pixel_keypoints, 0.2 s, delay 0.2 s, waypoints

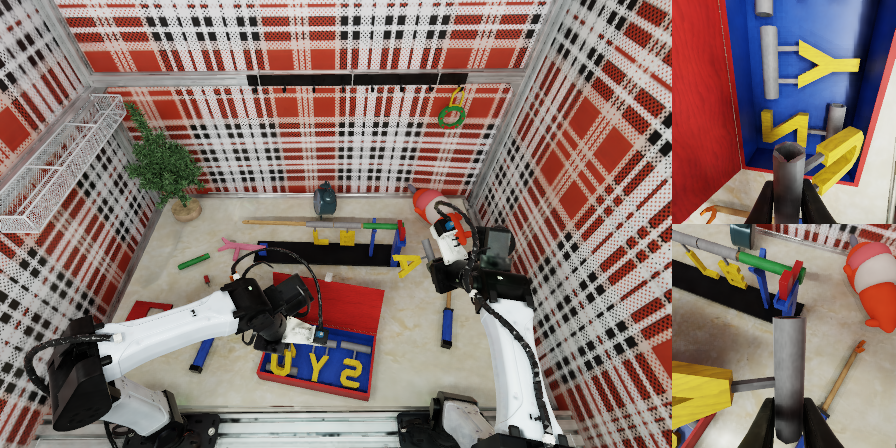R 232 97 768, -25 -4 97, 94 -26 23, 19. L -124 263 775, 9 50 86, -19 86 -48, 19. Camera 882, 0 -65 -76

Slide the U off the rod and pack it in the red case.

R631577499593564501605558498 L439643560449671555452652550
